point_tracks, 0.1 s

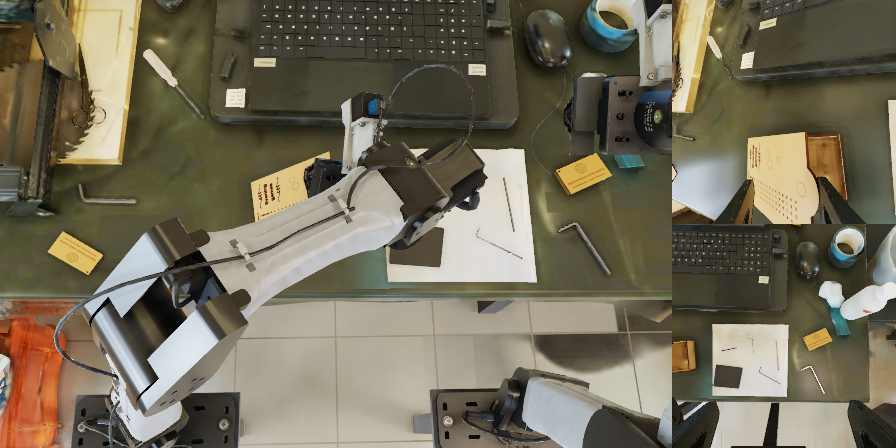R 276 -107 609, -2 -18 98, 100 -2 2, 92. L -12 -59 782, -42 -30 86, 90 2 44, 46. Camera 823, 3 -31 -95
0: (690.1, 115.9, 0.491)
1: (561.7, 115.9, 0.608)
2: (675.3, 113.7, 0.610)
10: (371.0, 203.4, 0.679)
11: (349.8, 178.6, 0.797)
12: (302.6, 175.6, 0.767)

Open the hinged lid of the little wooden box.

0: (690.1, 115.9, 0.491)
1: (561.7, 115.8, 0.608)
2: (675.4, 113.7, 0.610)
10: (319.0, 194.2, 0.644)
11: (313.8, 172.5, 0.762)
12: (270.9, 171.7, 0.746)
